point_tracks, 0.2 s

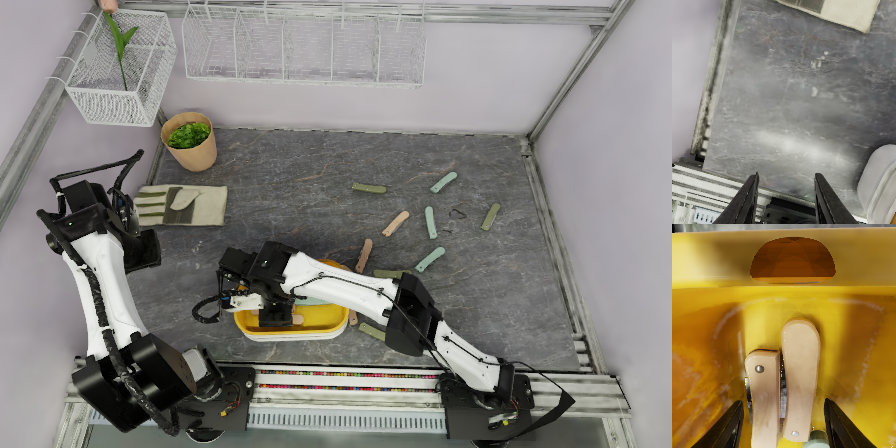R -130 193 860, -9 51 85, -4 -86 51, 58. L -392 74 799, -9 26 96, 96 -24 16, 40. Camera 936, 2 -48 -88
0: (275.2, 291.1, 0.757)
1: (277.2, 328.3, 0.840)
2: (278.4, 294.1, 0.880)
10: (120.5, 248.1, 0.684)
11: (161.2, 256.0, 0.804)
12: (131.3, 263.5, 0.794)

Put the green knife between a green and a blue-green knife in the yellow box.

0: (284.6, 284.0, 0.714)
1: (280.7, 321.5, 0.800)
2: (282.6, 284.9, 0.837)
10: (120.6, 248.2, 0.683)
11: (161.2, 256.0, 0.803)
12: (131.4, 263.5, 0.794)
